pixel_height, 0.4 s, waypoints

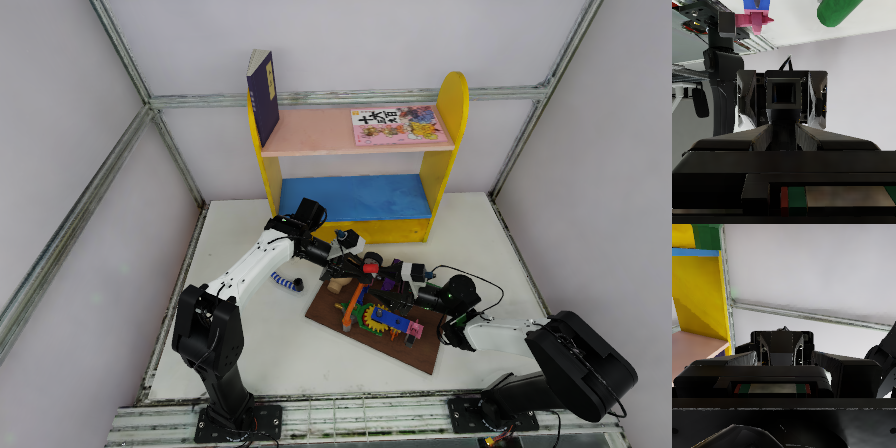R 85 652 373, -95 -11 28, -28 5 -96, 54. L 53 628 384, 90 36 -26, 29 -4 96, 17. Camera 877, -1 76 65, 100 2 0

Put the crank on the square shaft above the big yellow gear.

R367278223499500500501 L363272250500500500485
